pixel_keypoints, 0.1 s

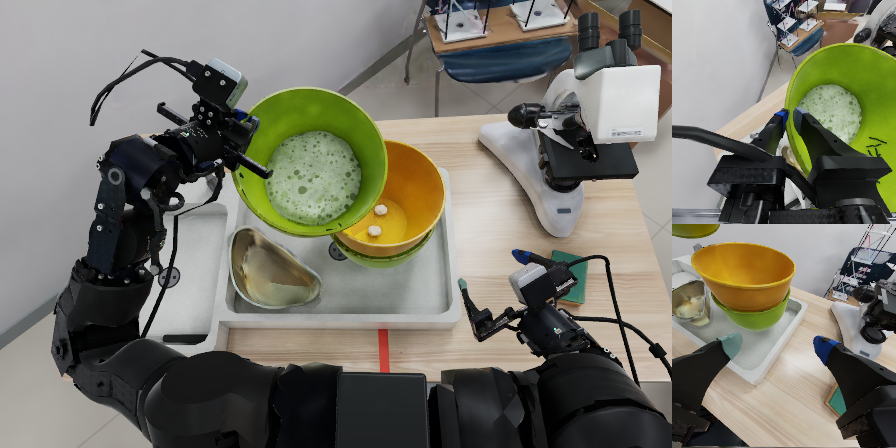R 240 71 686, -38 -59 71, 87 -50 6, 91. L -116 -140 599, 41 -44 80, 83 54 -13, 6. Camera 864, -9 -43 -90

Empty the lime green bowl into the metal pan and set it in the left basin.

R707653500623593500681542500 L341406505405373512394361508
